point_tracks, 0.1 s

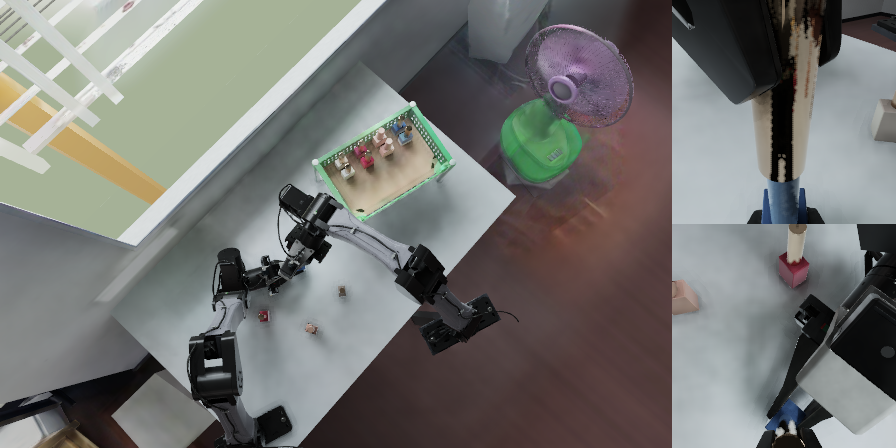R -96 99 1202, -36 65 67, -84 -53 6, 14. L -104 119 1288, 94 -24 26, 28 95 -15, 20. Camera 1322, 0 -17 -99
0: (313.8, 232.8, 1.122)
1: (303.7, 266.8, 1.201)
2: (292.4, 259.5, 1.203)
10: (254.1, 279.8, 1.257)
11: (299.7, 275.1, 1.285)
12: (295.6, 260.7, 1.291)

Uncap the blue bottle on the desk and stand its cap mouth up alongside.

0: (314.4, 233.8, 1.112)
1: (303.1, 267.4, 1.190)
2: (296.5, 263.1, 1.192)
10: (254.2, 280.9, 1.262)
11: (298.8, 272.9, 1.290)
12: (296.8, 265.6, 1.293)
